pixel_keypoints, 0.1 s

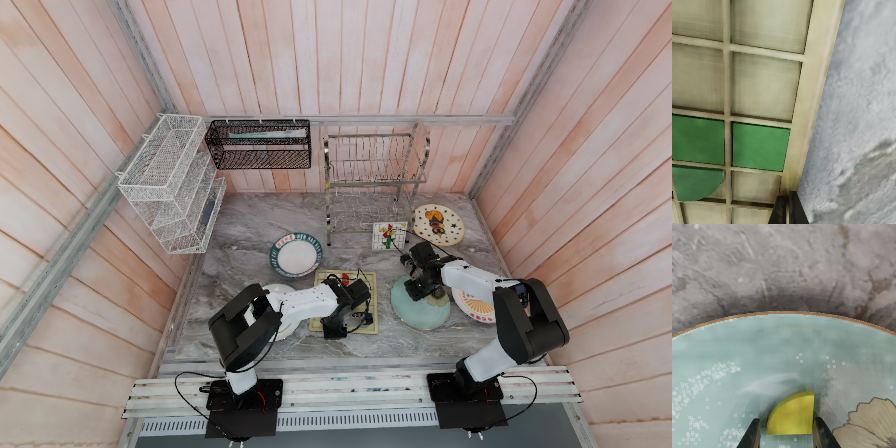R 268 233 931, -6 48 88, 91 -34 25, 28. L -9 330 853, -3 62 78, 9 78 -62, 2. Camera 892, 1 -62 -78

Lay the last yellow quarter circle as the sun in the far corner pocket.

R590586498574605500582598496 L498637510498661512497654506
